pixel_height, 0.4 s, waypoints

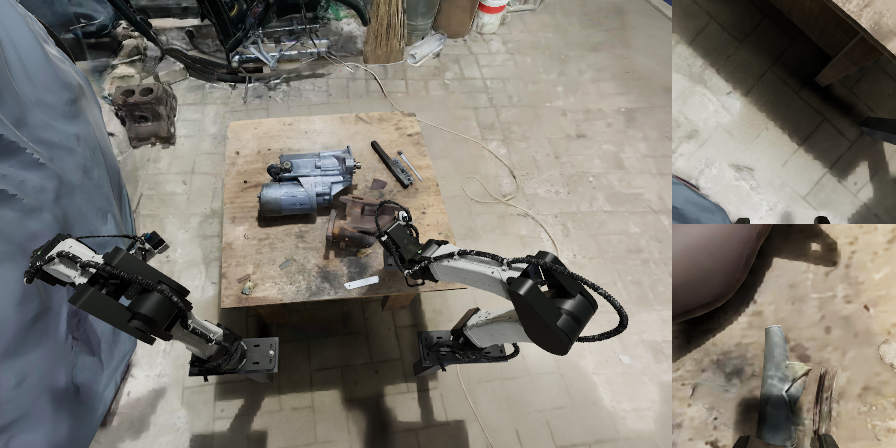R 182 873 398, 3 85 53, 100 -4 1, 31. L -432 808 302, 29 91 31, 75 -1 -66, 29. Camera 900, 1 87 49, 100 -1 0

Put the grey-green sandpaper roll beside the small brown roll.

R396252011500498504499 L155276093500500500499
